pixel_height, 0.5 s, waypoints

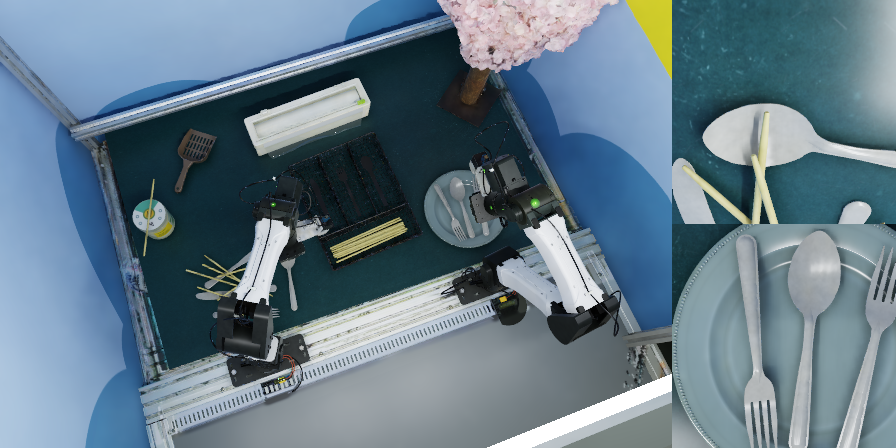R 339 1175 425, -12 92 37, 94 0 33, 22. L -120 1245 332, 0 100 -2, 40 -2 -92, 15. Camera 1364, 0 95 30, 100 0 0

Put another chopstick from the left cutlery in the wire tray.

R480202189500500500501 L237257127504511498499
